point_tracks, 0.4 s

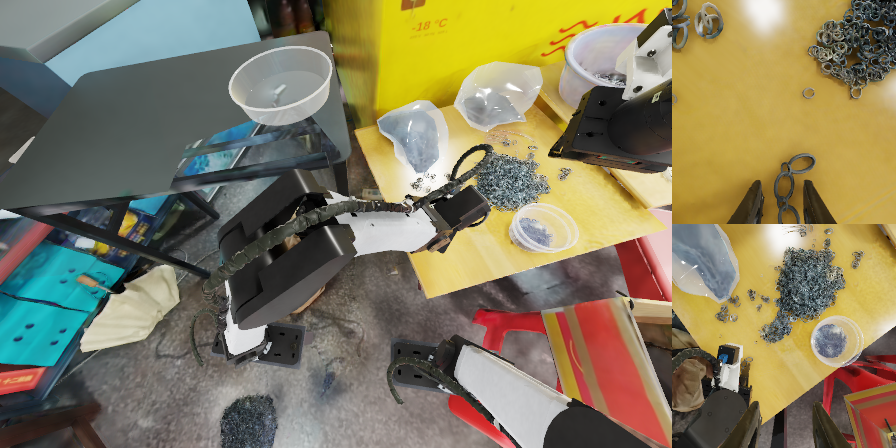R 319 -94 291, 28 -1 96, 92 29 -26, 37. L 238 14 563, 38 -1 93, 82 46 -33, 29. Camera 548, -11 -44 -89
0: (690.1, 108.2, 0.175)
1: (549.4, 149.1, 0.298)
2: (601.0, 157.8, 0.283)
10: (428.9, 231.1, 0.452)
11: (437.4, 233.8, 0.555)
12: (419.2, 224.9, 0.571)

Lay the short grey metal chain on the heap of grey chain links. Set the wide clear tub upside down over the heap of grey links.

0: (690.1, 108.2, 0.175)
1: (549.6, 149.1, 0.298)
2: (600.6, 157.7, 0.283)
10: (432.7, 222.8, 0.409)
11: (441.0, 227.7, 0.513)
12: (420.9, 218.2, 0.529)
